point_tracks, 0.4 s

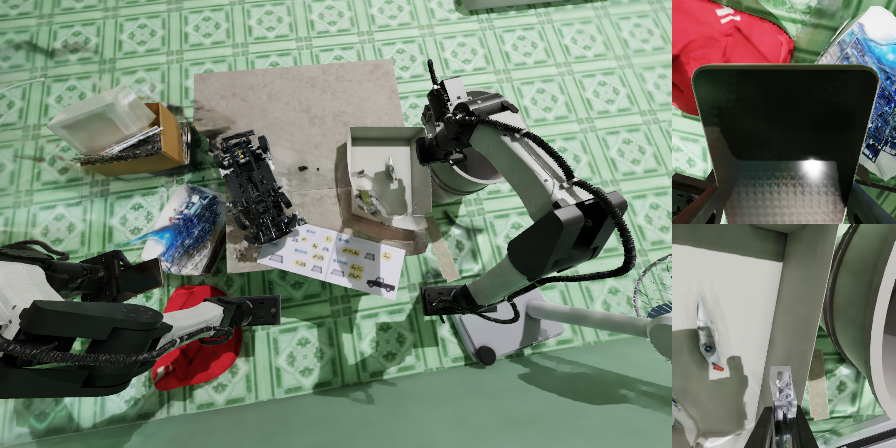R 254 -181 673, 3 5 100, 99 -16 -2, 12. L -519 143 606, -2 28 96, -34 -90 25, 76. Camera 962, 1 -20 -98
0: (445.5, 142.2, 0.554)
1: (421.6, 159.8, 0.674)
2: (433.2, 157.8, 0.673)
10: (80.8, 278.1, 0.491)
11: (126.2, 263.0, 0.618)
12: (131.0, 299.9, 0.594)

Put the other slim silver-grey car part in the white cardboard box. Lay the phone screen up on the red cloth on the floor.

0: (433.8, 154.6, 0.552)
1: (412.4, 168.3, 0.671)
2: (419.4, 167.0, 0.672)
10: (89.3, 300.2, 0.525)
11: (126.3, 292.5, 0.644)
12: (131.5, 311.6, 0.630)
